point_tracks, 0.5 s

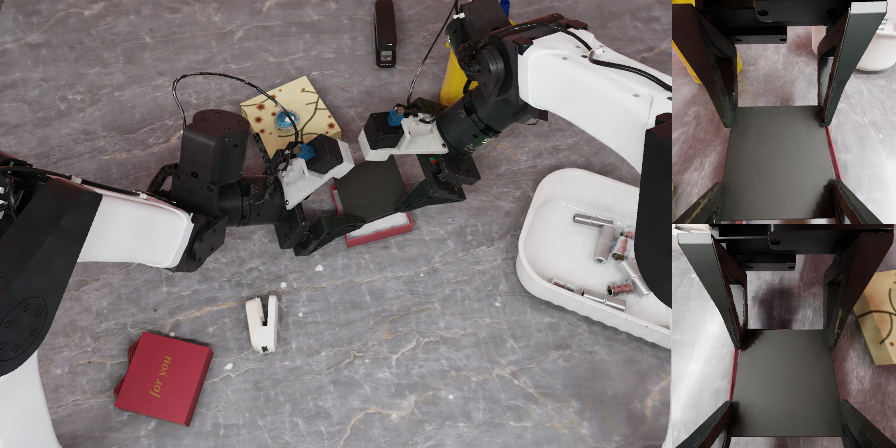R 73 -56 756, -63 46 63, -28 -89 37, 76. L 12 -34 763, 87 -6 48, 27 89 -37, 76. Camera 710, -2 -45 -90
0: (471.3, 122.4, 0.681)
1: (408.3, 212.6, 0.738)
2: (383.6, 145.0, 0.774)
10: (253.8, 201.2, 0.705)
11: (356.4, 231.4, 0.746)
12: (334.9, 163.4, 0.781)

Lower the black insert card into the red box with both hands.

0: (471.1, 123.3, 0.681)
1: (408.0, 211.5, 0.740)
2: (384.9, 148.2, 0.774)
10: (253.5, 201.3, 0.707)
11: (358.0, 238.0, 0.744)
12: (332.6, 157.6, 0.786)
